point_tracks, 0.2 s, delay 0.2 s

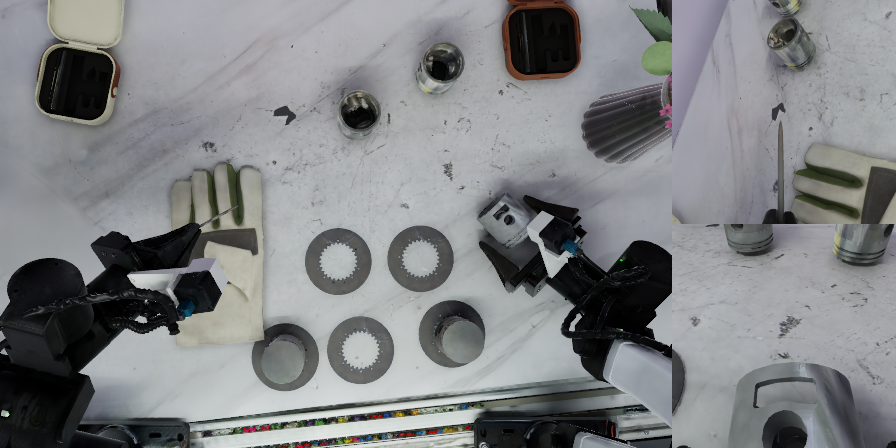R 246 3 842, -66 -62 42, 71 -70 7, 85. L -166 12 670, 55 -59 59, 33 80 50, 2. Camera 865, 2 -5 -100
0: (579.4, 281.9, 0.791)
1: (483.6, 251.9, 0.838)
2: (534.5, 200.1, 0.846)
10: (106.8, 306.2, 0.599)
11: (193.6, 242.1, 0.675)
12: (184.8, 226.7, 0.664)

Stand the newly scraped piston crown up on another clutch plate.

0: (579.5, 282.2, 0.790)
1: (483.2, 252.3, 0.836)
2: (534.8, 199.5, 0.843)
10: (106.8, 306.2, 0.599)
11: (193.2, 241.4, 0.675)
12: (185.2, 227.4, 0.665)
